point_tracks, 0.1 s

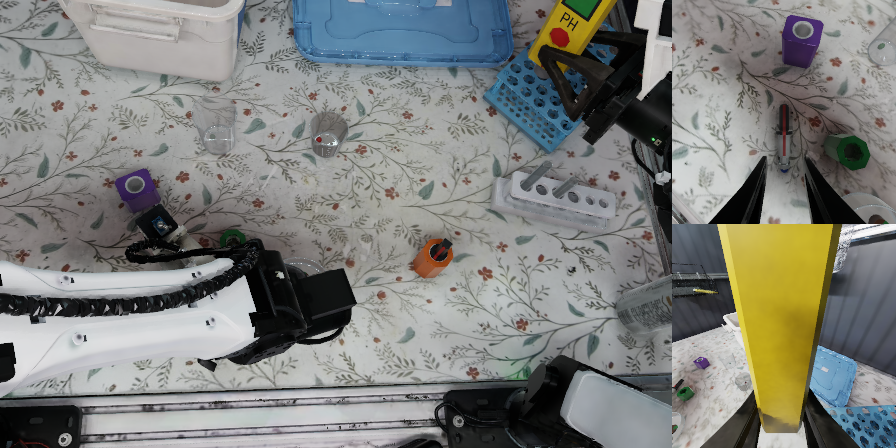R 228 -179 569, -70 -66 27, 71 -61 35, 35. L -164 71 659, -46 -13 88, 74 -59 30, 36. Camera 694, 11 -34 -93
0: (664.0, 119.3, 0.537)
1: (545.9, 61.0, 0.560)
2: (576.9, 33.6, 0.579)
10: (225.5, 312.4, 0.554)
11: (214.7, 269.8, 0.667)
12: (175.7, 299.7, 0.650)

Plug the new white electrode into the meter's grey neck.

0: (663.9, 119.3, 0.537)
1: (555.9, 52.1, 0.566)
2: (567.2, 42.1, 0.573)
10: (225.0, 311.8, 0.559)
11: (214.5, 269.7, 0.673)
12: (175.7, 299.7, 0.656)
